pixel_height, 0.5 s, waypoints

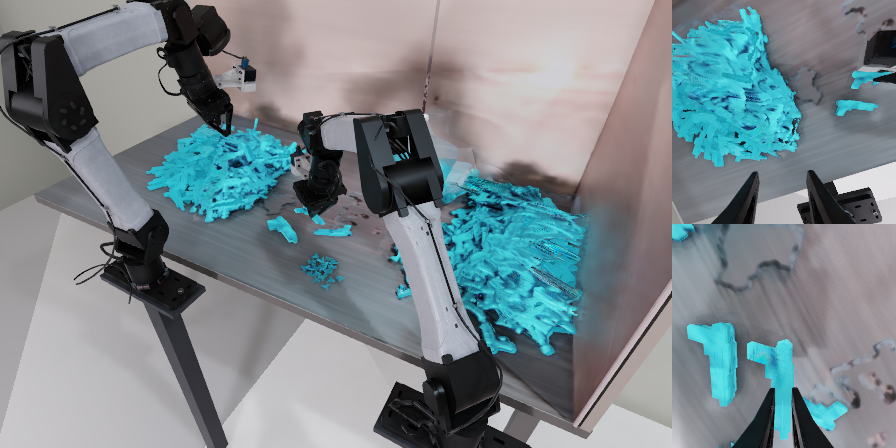R -49 553 754, -18 95 26, 85 2 52, 16. L -249 373 821, 15 95 29, 61 15 -78, 42. Camera 602, 0 62 79, 100 0 0

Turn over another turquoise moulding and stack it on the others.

R314209055503500499485 L221126229500500500501
